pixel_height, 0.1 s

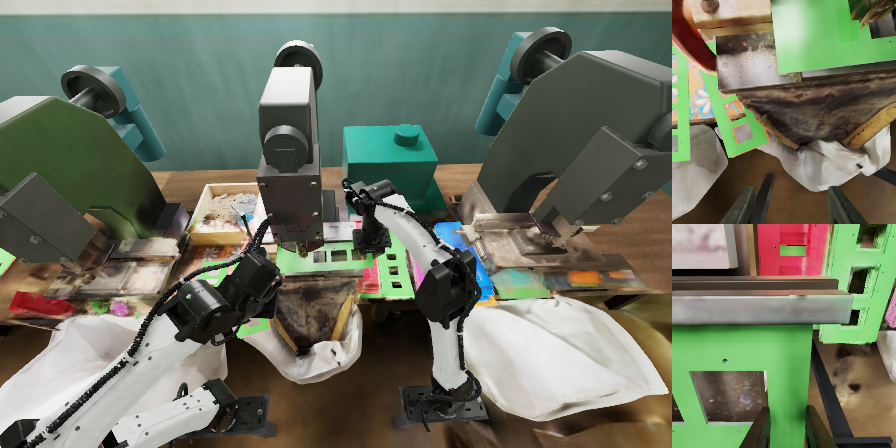R 103 653 448, 3 100 1, 100 -3 5, 22. L -170 590 286, 4 84 55, 100 -1 -6, 45. Camera 873, 0 75 66, 100 0 0

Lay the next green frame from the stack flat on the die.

R368257212498500500497 L275295288504488501503
